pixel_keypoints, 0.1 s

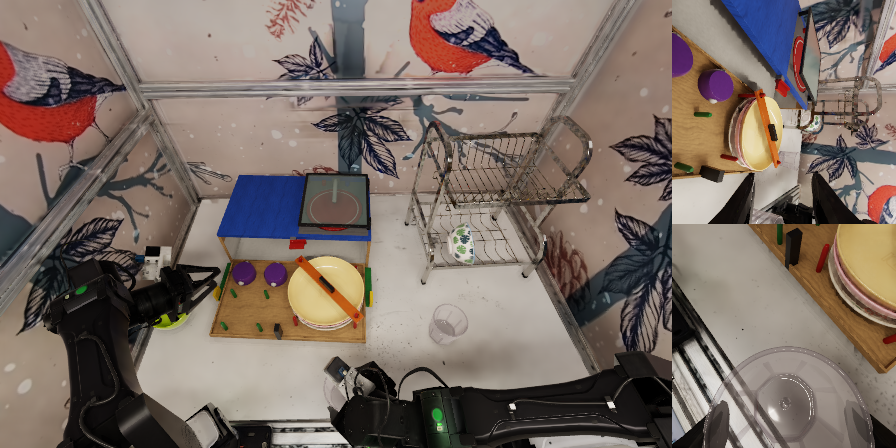R 21 336 603, -52 15 84, 61 -62 49, 79. L -257 113 620, 65 -24 72, 40 -69 -60, 40. Camera 797, -1 -64 -77

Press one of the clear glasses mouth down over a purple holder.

R549782482494776486521717480 L313619500379568497374595503
